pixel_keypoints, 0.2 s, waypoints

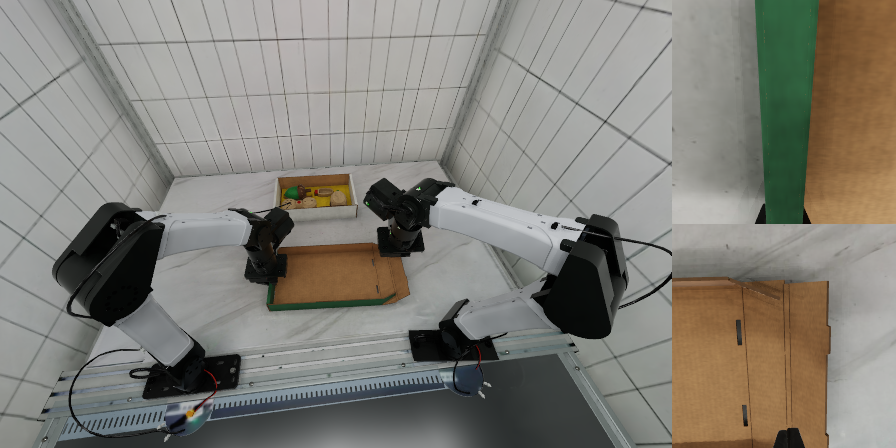R 153 72 676, 5 44 90, 100 -5 -3, 0. L -178 162 729, 1 65 76, 100 -5 2, 8. Camera 675, 0 -66 -75

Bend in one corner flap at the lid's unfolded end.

R559495571547529551554529553 L427552499439586499432586499
